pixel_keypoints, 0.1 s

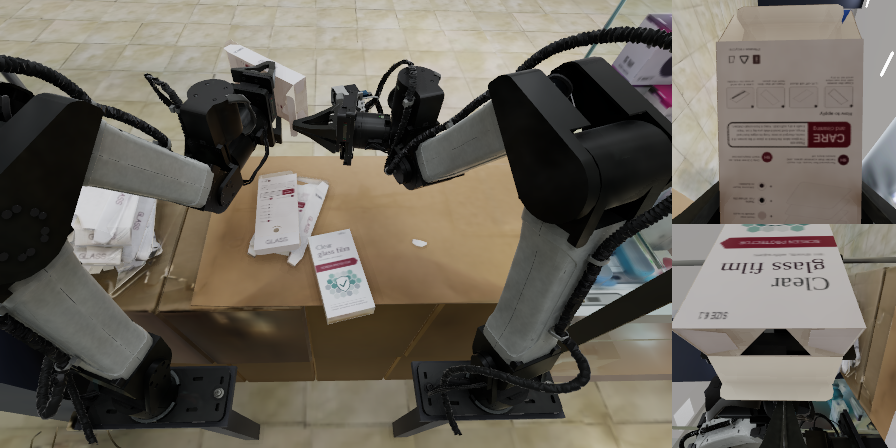R -57 -160 544, -99 -10 5, -2 60 80, 0. L -112 -236 592, 27 -77 57, 2 -59 -81, 82. Camera 555, 2 -58 -82

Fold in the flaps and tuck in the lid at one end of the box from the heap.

R542360501469337501470357508 L404362502429259506436334498
